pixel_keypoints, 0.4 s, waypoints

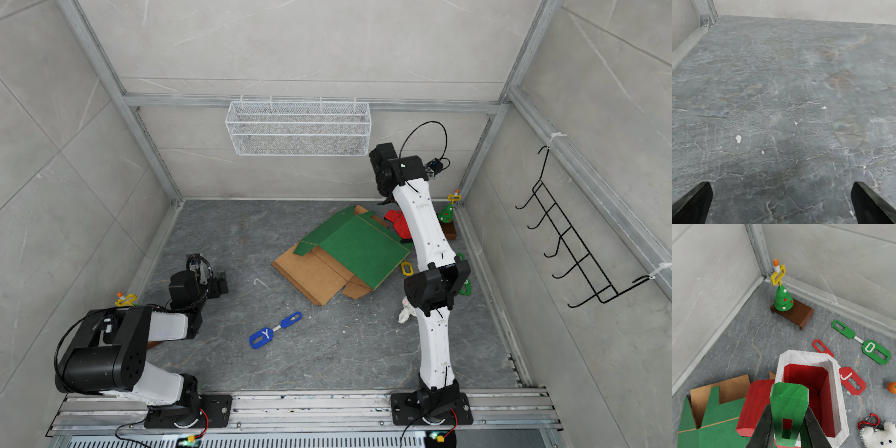R 227 -67 834, 56 12 82, 51 73 -46, 16. L -405 160 929, -13 -36 92, 99 -9 11, 94. Camera 876, 2 -65 -76

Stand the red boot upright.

R565438562585437535591443543 L362609500
